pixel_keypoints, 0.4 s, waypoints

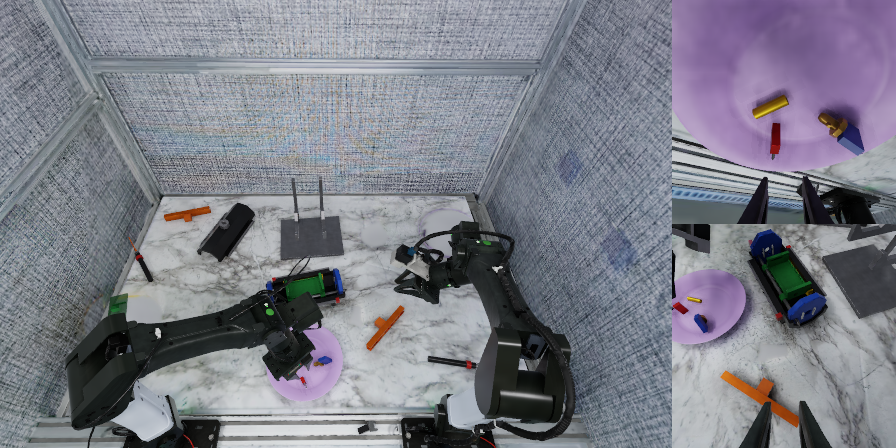R 154 145 817, -73 28 62, 24 -74 62, 22. L -81 337 783, 24 72 65, 77 -55 33, 23. Camera 887, 1 -65 -76

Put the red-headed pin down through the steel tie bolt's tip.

R610577500562600502564582497 L449683506473709508455731504
